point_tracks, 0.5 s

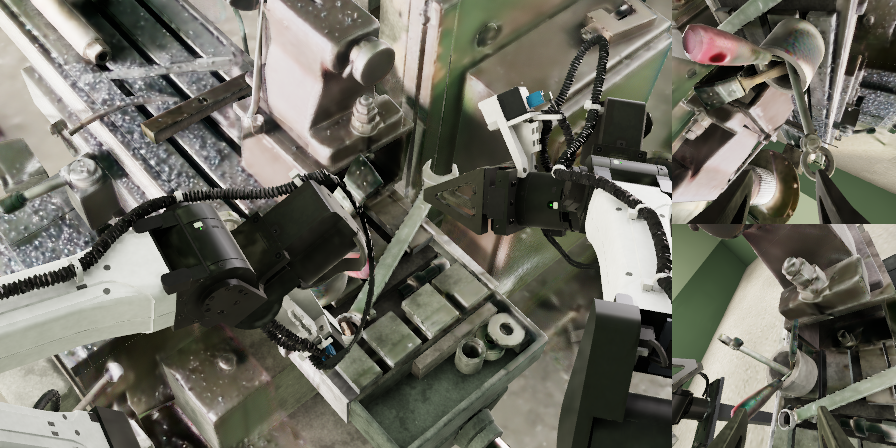R 117 -34 906, -87 -10 49, 50 -13 86, 50. L -68 23 847, 1 -17 99, -79 60 11, 46. Camera 891, 0 -58 -81
0: (554.6, 201.6, 0.847)
1: (431.6, 195.7, 0.876)
2: (456.4, 189.4, 0.936)
10: (256.5, 274.2, 0.729)
11: (243.2, 266.4, 0.851)
12: (294.3, 227.5, 0.843)

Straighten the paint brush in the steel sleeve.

done
